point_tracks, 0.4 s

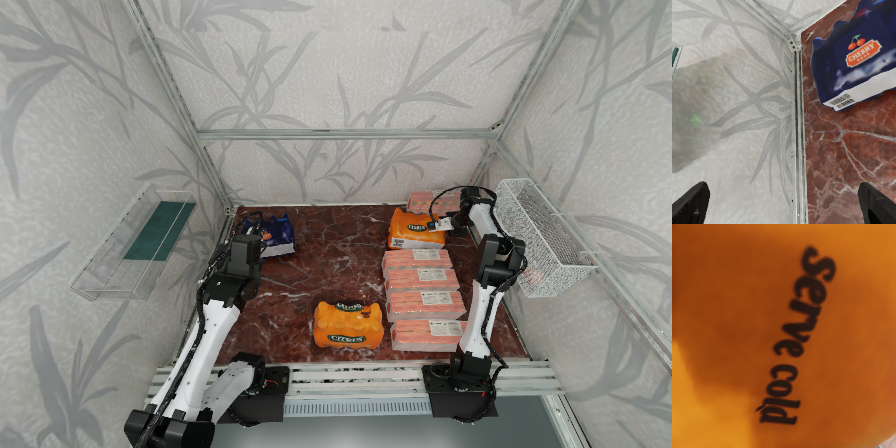R 466 28 1047, -3 35 94, -8 -93 35, 34. L -299 94 737, -50 -20 84, 73 42 53, 92. Camera 901, -1 -64 -77
0: (461.1, 220.2, 0.934)
1: (448.4, 236.8, 1.037)
2: (445.4, 224.7, 1.056)
10: (242.3, 270.3, 0.636)
11: (252.3, 262.1, 0.767)
12: (216.2, 248.7, 0.707)

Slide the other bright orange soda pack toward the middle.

0: (446.2, 220.1, 0.941)
1: (432.4, 236.7, 1.042)
2: (429.3, 224.9, 1.061)
10: (242.4, 270.3, 0.636)
11: (252.5, 262.2, 0.767)
12: (216.3, 248.7, 0.707)
